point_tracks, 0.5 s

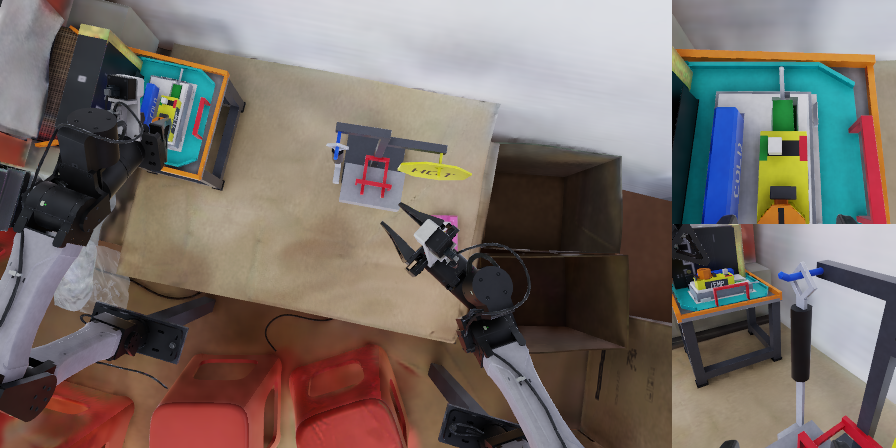R 100 -10 755, -72 -68 15, 69 -72 4, 40. L -311 -174 770, 15 -65 75, 98 20 -2, 44. Camera 1010, 0 -6 -100
0: (450.4, 268.1, 0.738)
1: (383.8, 231.0, 0.754)
2: (408.6, 205.1, 0.756)
10: (117.3, 159.9, 0.680)
11: (171.5, 125.3, 0.769)
12: (135.0, 117.8, 0.770)

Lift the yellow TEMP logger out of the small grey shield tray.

0: (450.4, 268.1, 0.738)
1: (383.9, 230.9, 0.754)
2: (408.5, 205.2, 0.756)
10: (123.6, 157.5, 0.699)
11: (176.1, 123.8, 0.787)
12: (140.2, 116.5, 0.789)
